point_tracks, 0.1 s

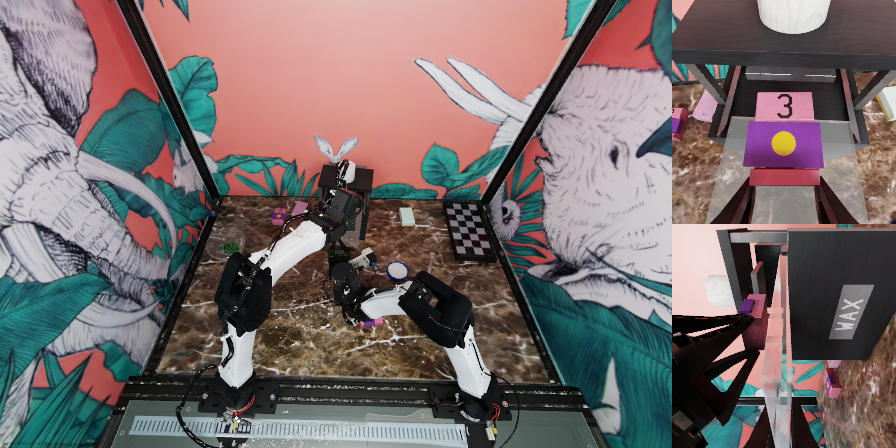R 5 56 883, -8 -76 65, 0 65 76, 8. L 15 -32 902, 8 -21 97, 100 8 -6, 46. Camera 863, 1 -64 -77
0: (340.9, 274.7, 0.805)
1: (337.5, 238.9, 0.872)
2: (337.5, 244.2, 0.894)
10: (338.0, 221.9, 0.785)
11: (350.6, 215.0, 0.900)
12: (330.4, 213.4, 0.904)

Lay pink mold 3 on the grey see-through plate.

0: (340.9, 274.7, 0.806)
1: (337.5, 239.7, 0.875)
2: (337.5, 243.4, 0.891)
10: (339.0, 225.8, 0.802)
11: (344.2, 219.2, 0.919)
12: (337.9, 218.5, 0.920)
